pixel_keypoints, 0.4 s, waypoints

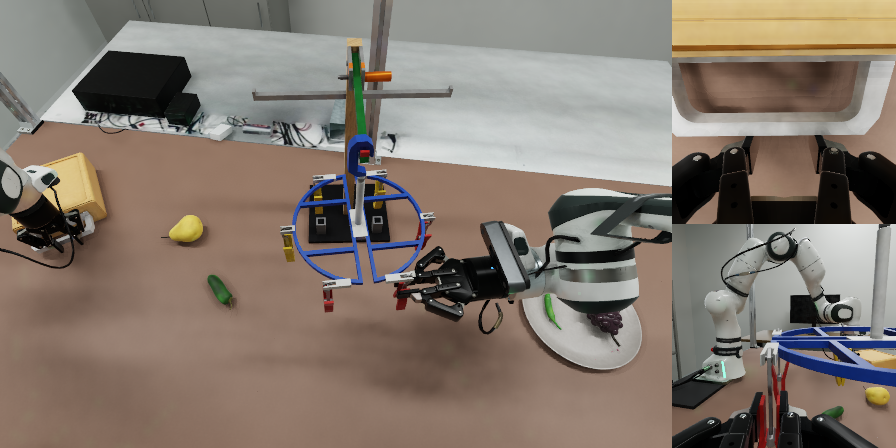R 115 110 624, -99 12 -4, -12 -82 55, 18. L -695 53 952, 4 61 79, 87 -41 27, 45. Camera 839, 0 -57 -82

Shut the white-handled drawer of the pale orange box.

R634583500568606505565586494 L204488495251522497221539494
